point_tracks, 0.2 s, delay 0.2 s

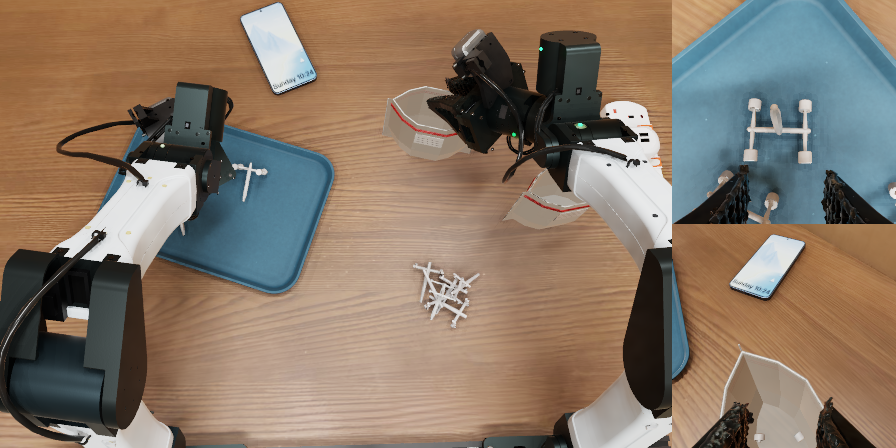R 143 -168 851, -62 -34 70, 67 -70 25, 28. L -211 -73 910, -26 -9 96, 85 -49 19, 35. Camera 900, 0 -32 -95
0: (520.7, 116.2, 0.767)
1: (433.8, 107.9, 0.845)
2: (456.6, 84.0, 0.857)
10: (189.8, 173.3, 0.795)
11: (203.4, 162.8, 0.915)
12: (168.1, 181.5, 0.905)

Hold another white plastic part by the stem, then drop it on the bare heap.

0: (521.1, 116.2, 0.767)
1: (434.1, 107.8, 0.845)
2: (456.7, 84.1, 0.857)
10: (189.4, 176.7, 0.798)
11: (203.2, 166.6, 0.919)
12: (167.9, 185.2, 0.908)
